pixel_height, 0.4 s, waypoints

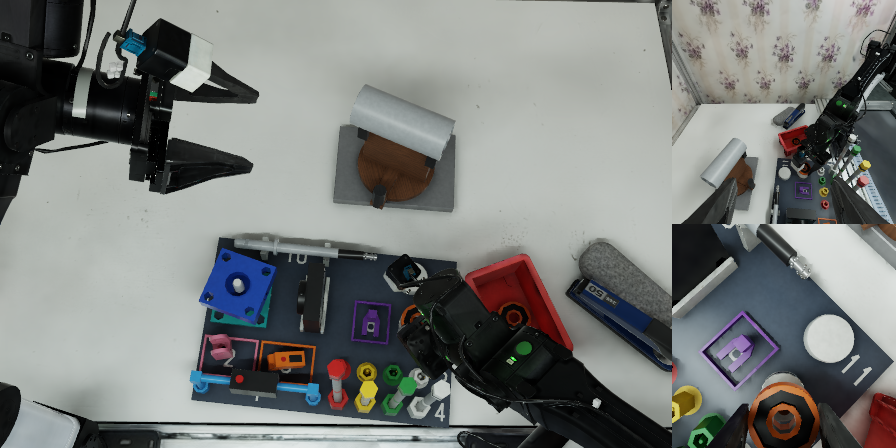R 121 933 202, -30 87 39, 77 -2 64, 46. L -79 554 291, 96 28 -3, -2 -3 -100, 64. Camera 990, 1 94 34, 100 -1 0

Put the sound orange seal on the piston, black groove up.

R418321050501501501454 L241129436500500500501
